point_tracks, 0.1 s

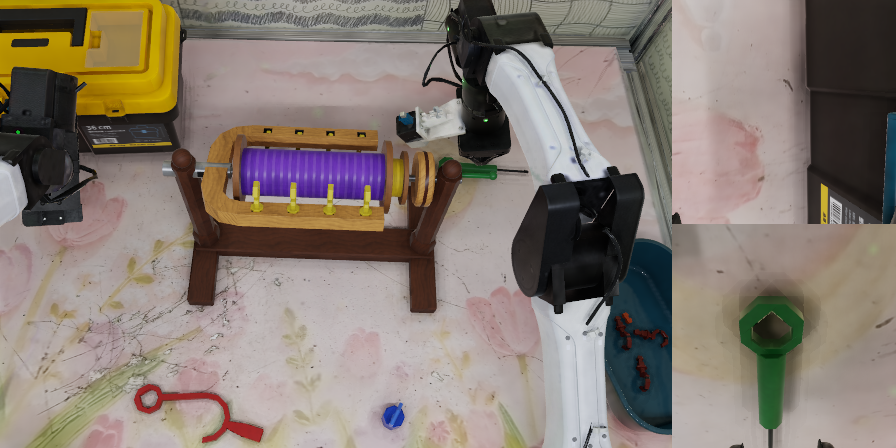R 209 -110 930, 16 37 91, 1 -93 38, 30. L -371 -73 842, -35 -7 93, -2 -100 -8, 88. Camera 843, 4 -43 -90
0: (484.1, 102.9, 0.820)
1: (481.4, 163.4, 0.921)
2: (478.9, 133.0, 0.939)
10: (46.8, 167.1, 0.730)
11: (50.9, 127.0, 0.837)
12: (55.9, 209.3, 0.846)

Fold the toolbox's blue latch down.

0: (484.3, 102.8, 0.820)
1: (481.5, 163.4, 0.920)
2: (479.0, 132.8, 0.939)
10: (41.3, 166.8, 0.731)
11: (43.7, 121.3, 0.835)
12: (51.1, 203.5, 0.850)
